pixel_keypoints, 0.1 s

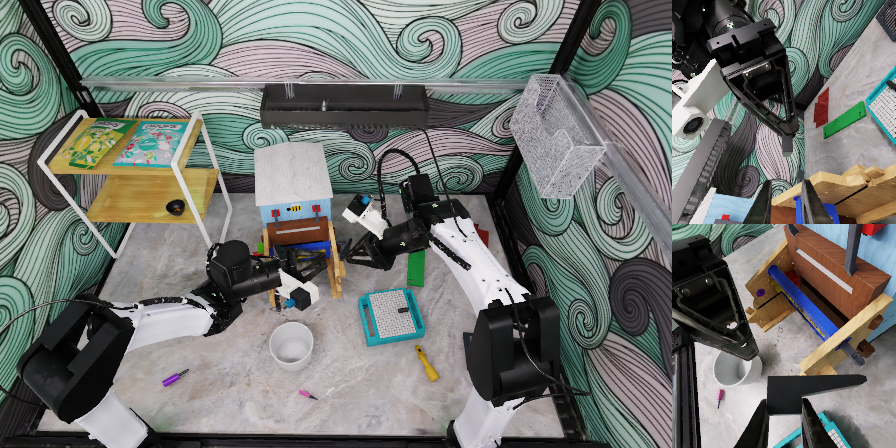R 37 66 807, -77 32 55, 36 -49 79, 22. L -32 77 800, 93 -24 29, 7 87 49, 22. Camera 885, 0 -65 -76

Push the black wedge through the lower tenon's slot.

R566521500516550511518543490 L429579499486569502484540498
